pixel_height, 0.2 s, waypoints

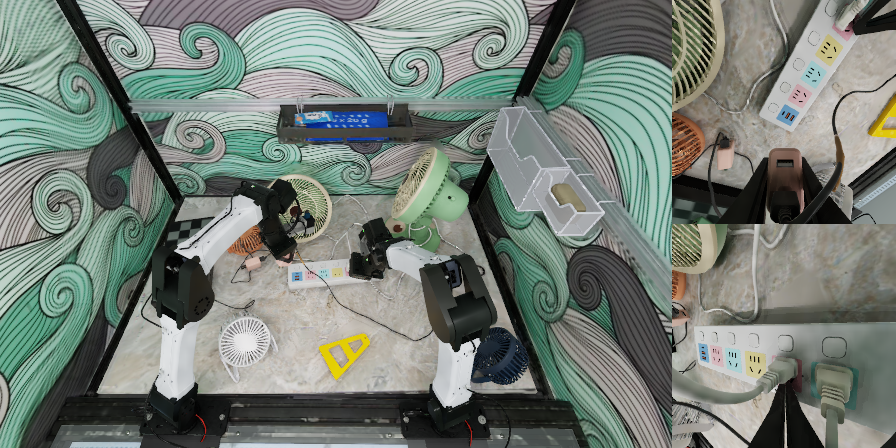R 39 822 507, -46 85 24, 89 45 9, 0. L -154 728 508, 15 99 2, 60 -8 -79, 26. Camera 867, -1 76 65, 100 2 0

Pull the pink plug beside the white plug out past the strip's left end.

R360266102501500498500 L264270100483477529474
